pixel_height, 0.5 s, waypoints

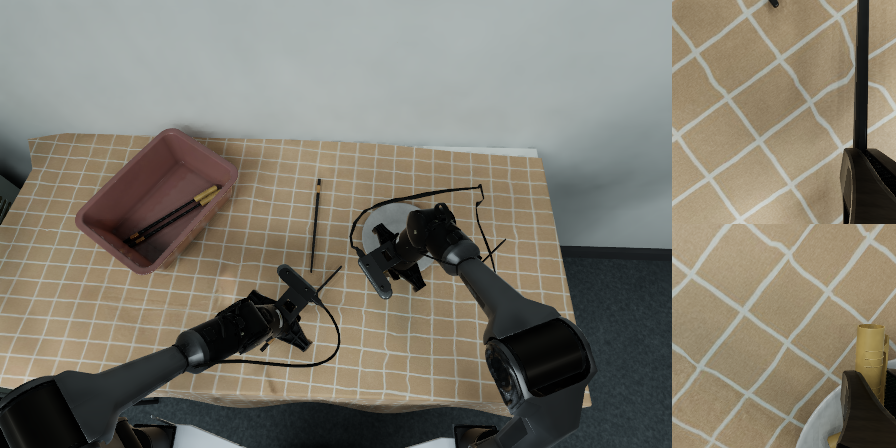R 104 817 264, -20 98 1, -55 -12 83, 16. L -87 824 166, 21 95 25, 74 1 -67, 5. Camera 874, 0 91 41, 100 0 0

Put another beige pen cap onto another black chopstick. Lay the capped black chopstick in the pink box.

R377281061506499499485 L294341062503523496495
